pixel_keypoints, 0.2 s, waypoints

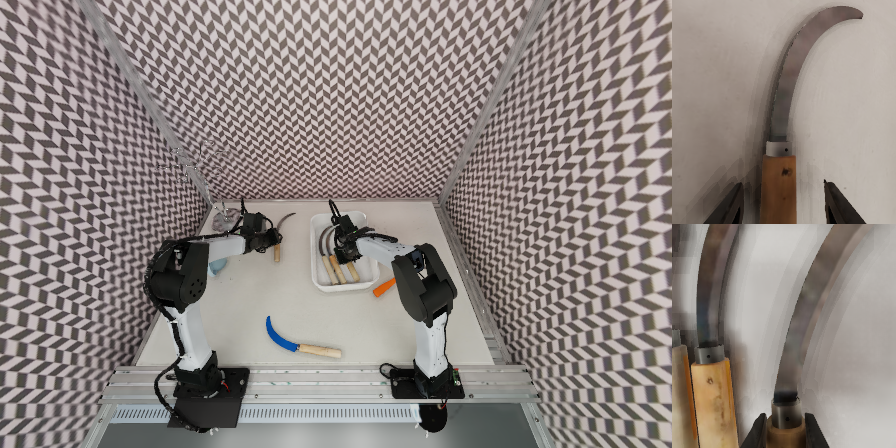R 38 129 867, -12 34 93, 92 -31 23, 21. L -261 64 943, 22 2 97, 90 -40 -20, 48. Camera 798, -1 -63 -78

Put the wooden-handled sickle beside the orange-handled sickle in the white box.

R514542519506553519511551514 L425528518449521515433531517
